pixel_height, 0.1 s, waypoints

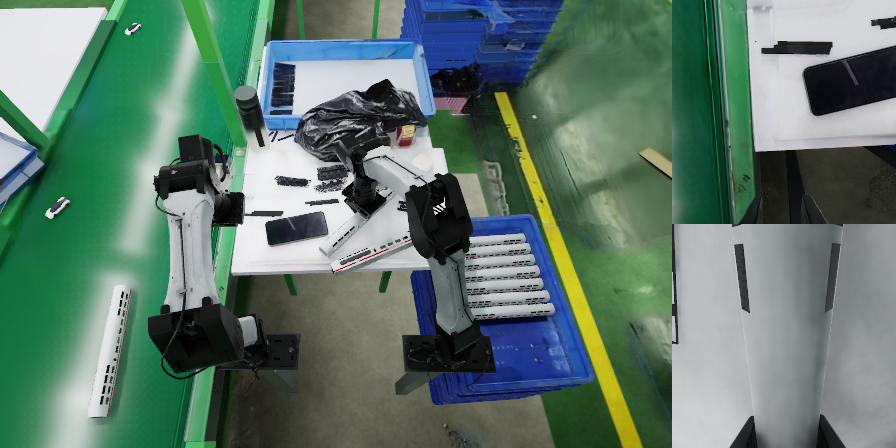R 62 873 527, -1 100 -2, 72 0 -70, 34. L -241 707 418, 0 96 29, 100 0 -1, 24. Camera 921, -1 87 49, 100 1 0

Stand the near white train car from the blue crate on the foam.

R361215048501499500494 L231218214500500500499
